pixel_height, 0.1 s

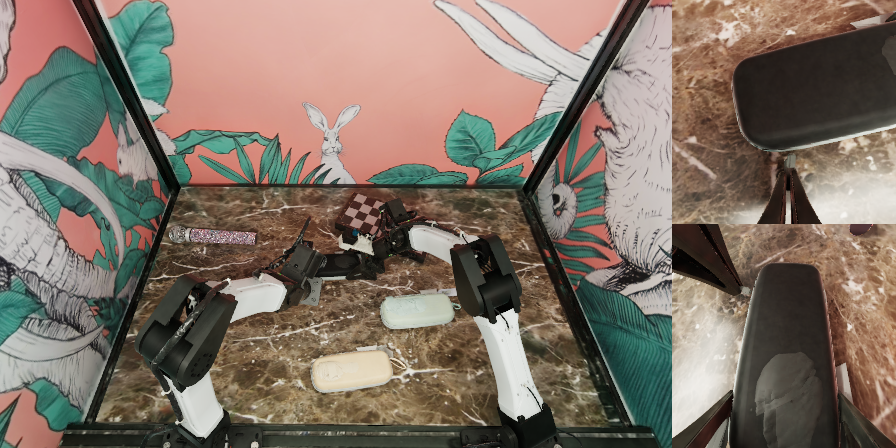R 39 867 562, -78 62 -5, -5 2 100, 76. L -76 866 490, 8 85 52, 99 2 -17, 4. Camera 895, 0 78 63, 100 0 0

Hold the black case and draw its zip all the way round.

R350265027501501499487 L314287025502475498496
